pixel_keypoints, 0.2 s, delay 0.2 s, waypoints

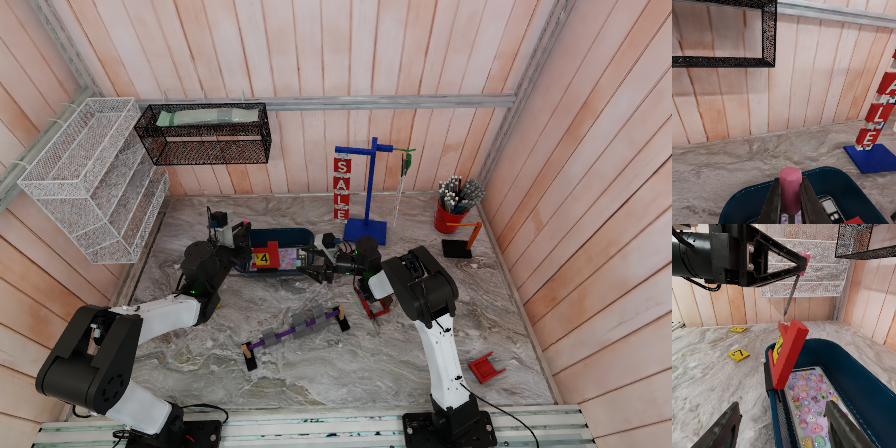R -90 96 920, -99 -11 10, 15 -77 62, 60. L -236 5 872, 29 -70 66, 95 15 -26, 13. Camera 893, 0 -64 -77

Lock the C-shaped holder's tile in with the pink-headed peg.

R511560501464572497470532503 L388557505415506506406503504
